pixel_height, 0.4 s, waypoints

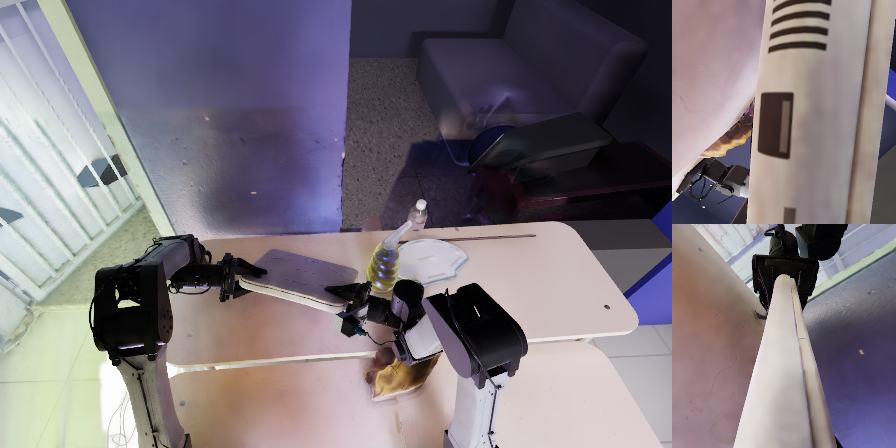R -1 709 432, -95 4 32, 14 -84 52, 32. L -165 707 476, 97 21 9, 12 -81 58, 34. Camera 800, 1 73 68, 100 -2 0

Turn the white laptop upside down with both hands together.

R330296090502501499494 L259277093511502509491
